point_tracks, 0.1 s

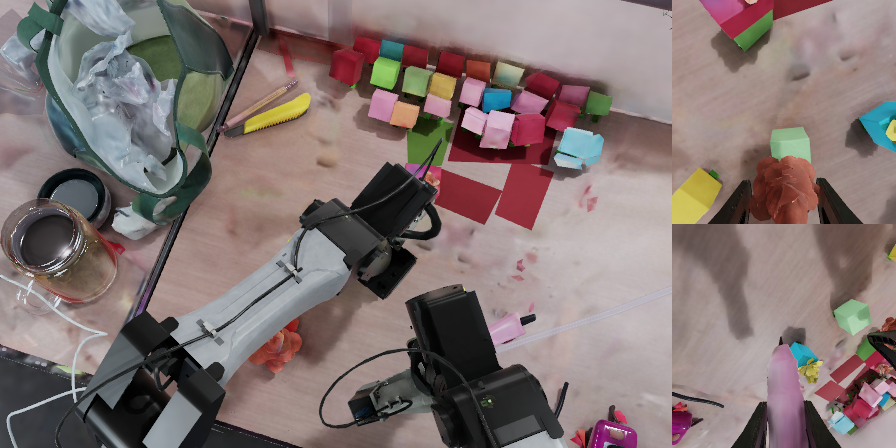R 124 164 788, 0 3 100, -38 -92 3, 26. L 58 48 897, 21 13 97, 74 62 -24, 47. Camera 953, 0 -36 -93
0: (458.3, 382.5, 0.668)
1: (447.7, 379.4, 0.787)
2: (432.7, 343.5, 0.788)
10: (364.1, 251.5, 0.781)
11: (397.9, 275.1, 0.889)
12: (360.2, 243.6, 0.906)

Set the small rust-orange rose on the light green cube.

0: (460.9, 390.7, 0.669)
1: (444.7, 373.9, 0.789)
2: (438.4, 358.3, 0.789)
10: (367.3, 258.8, 0.794)
11: (398.3, 282.7, 0.902)
12: (364.1, 252.1, 0.918)
